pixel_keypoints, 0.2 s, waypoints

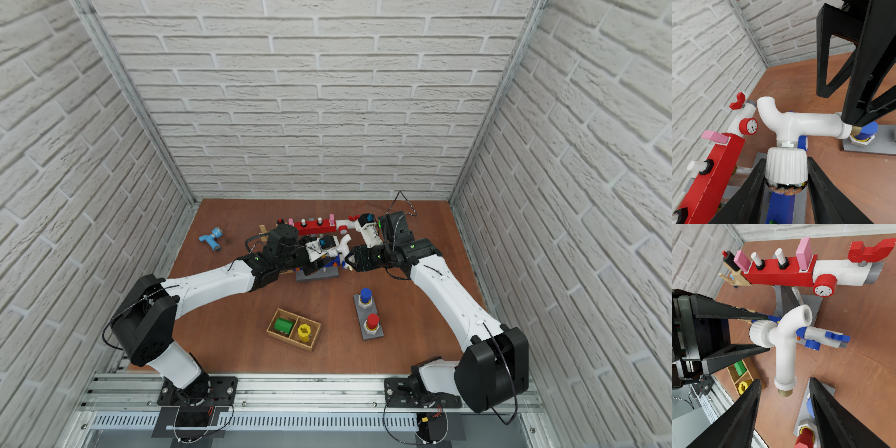R 56 98 804, -57 17 80, 80 -10 59, 48. L -20 84 843, 76 -8 65, 33 90 -28, 38. Camera 889, 0 -64 -77

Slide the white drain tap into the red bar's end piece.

R543544520504547519525541522 L460551501494547508492537495
